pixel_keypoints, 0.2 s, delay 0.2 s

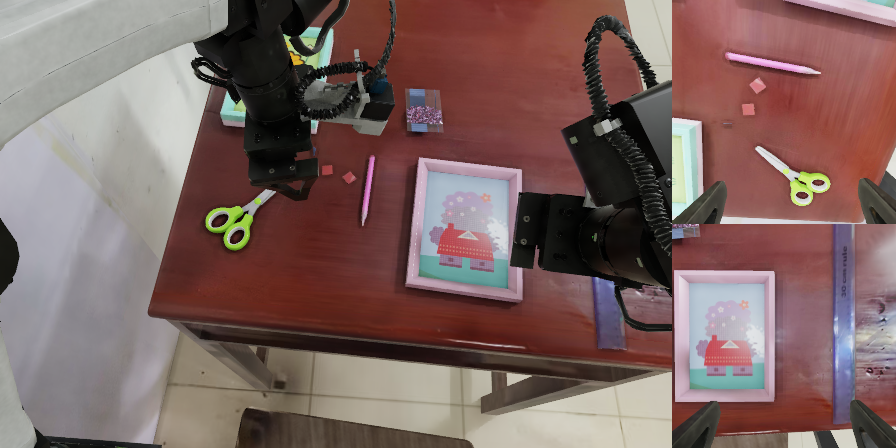R 237 13 480, 11 0 99, 99 12 -11, 94. L -43 -77 543, 18 46 87, 4 88 -47, 93. Camera 564, -3 -43 -90

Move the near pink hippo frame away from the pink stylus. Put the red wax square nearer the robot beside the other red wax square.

R792525499673508500792529499 L420268461461449473460320471
